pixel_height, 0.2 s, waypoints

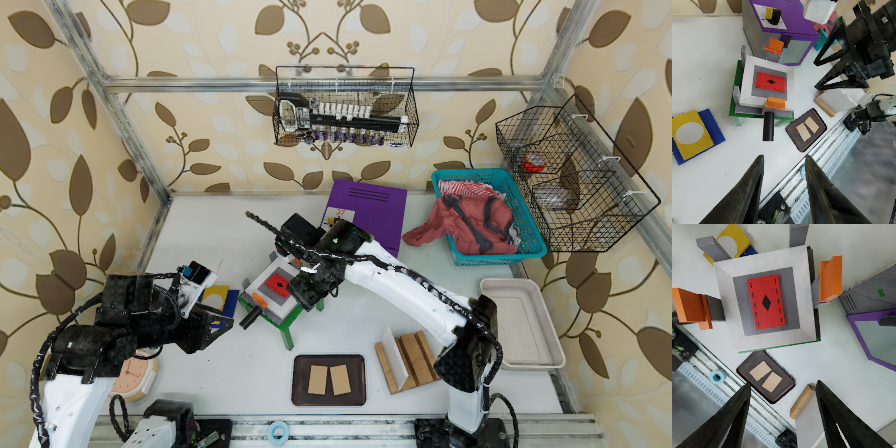R -63 687 368, -24 95 18, 69 4 72, 63. L -234 653 291, 61 67 42, 76 -33 -56, 40. Camera 907, -1 78 63, 100 1 0

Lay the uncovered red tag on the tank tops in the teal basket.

R291280232511485506501 L222319254500500500499
